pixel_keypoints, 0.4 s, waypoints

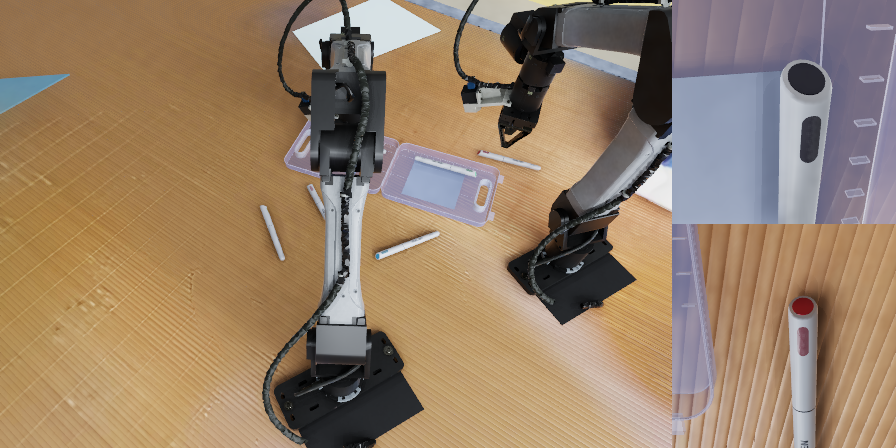R 347 -176 909, -2 57 82, 39 -75 53, 37. L 42 -185 971, 11 42 90, 36 -86 35, 24. Camera 720, 0 -57 -82

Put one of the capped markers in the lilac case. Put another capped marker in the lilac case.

R697307512675395508679364511 L507301420519350430503380425
